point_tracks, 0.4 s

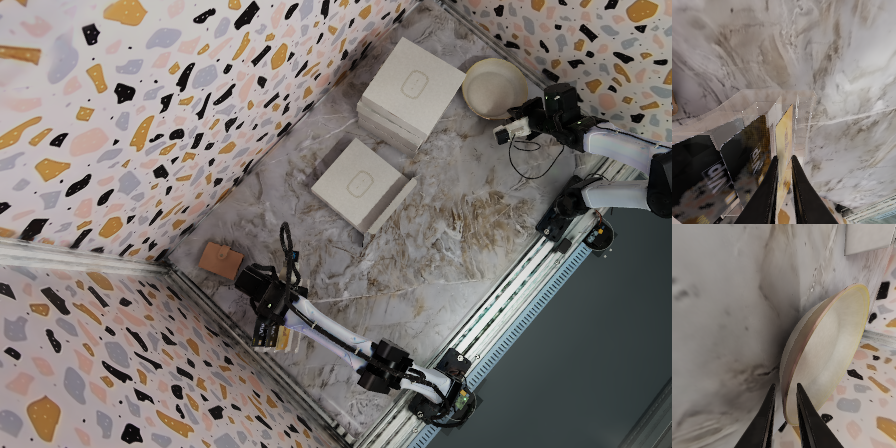R 509 -317 1196, -33 -39 86, -42 -75 -51, 22. L -121 191 1064, -1 16 99, 99 13 -1, 14. Camera 1164, 0 -16 -99
0: (544.4, 121.7, 1.093)
1: (514.2, 120.7, 1.207)
2: (511.2, 107.6, 1.185)
10: (283.4, 299.0, 0.946)
11: (295.3, 299.3, 1.064)
12: (282.3, 297.5, 1.064)

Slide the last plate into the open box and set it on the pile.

0: (544.4, 121.7, 1.093)
1: (514.2, 120.6, 1.207)
2: (511.2, 107.7, 1.185)
10: (283.4, 299.0, 0.946)
11: (292.7, 298.9, 1.064)
12: (284.9, 297.8, 1.064)
